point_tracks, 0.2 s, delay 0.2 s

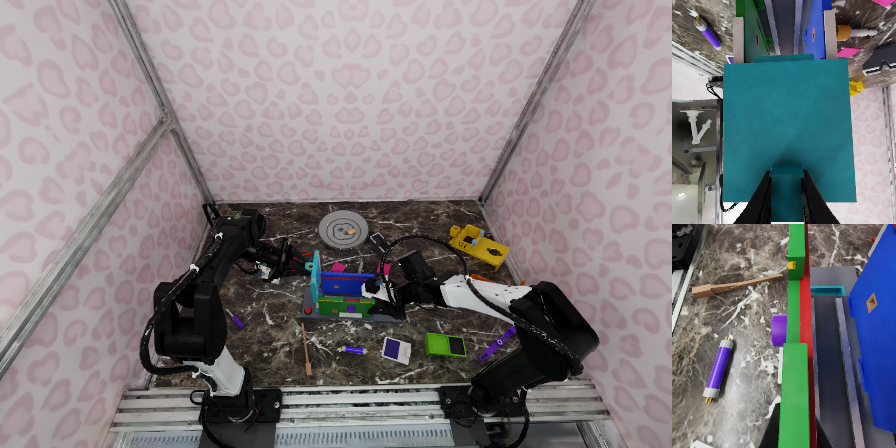R 104 246 842, -75 46 48, 1 -72 70, 10. L -78 120 774, 87 37 34, 7 -75 65, 22. Camera 874, 0 -66 -75
0: (407.5, 294.6, 0.784)
1: (372.1, 313.5, 0.831)
2: (371.3, 304.0, 0.852)
10: (264.1, 253.9, 0.734)
11: (307.8, 262.3, 0.788)
12: (305.7, 275.6, 0.761)

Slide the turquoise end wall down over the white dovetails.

0: (407.5, 295.8, 0.785)
1: (372.5, 313.5, 0.837)
2: (372.0, 307.2, 0.851)
10: (266.6, 259.6, 0.757)
11: (308.3, 270.1, 0.806)
12: (307.4, 276.5, 0.793)
